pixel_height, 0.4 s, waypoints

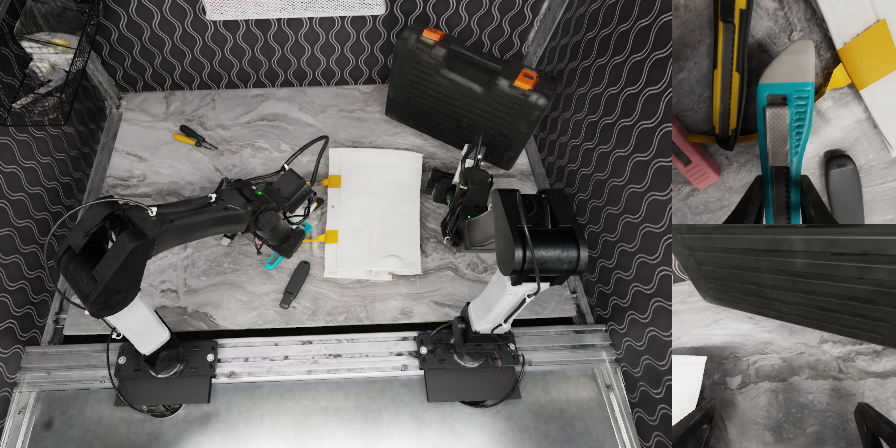R 271 820 565, 7 43 90, 98 16 -15, 95. L -116 834 394, 12 98 17, 81 0 -58, 27. Camera 885, -1 88 47, 100 1 0

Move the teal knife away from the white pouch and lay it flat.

R453175066 L289240062502500497484
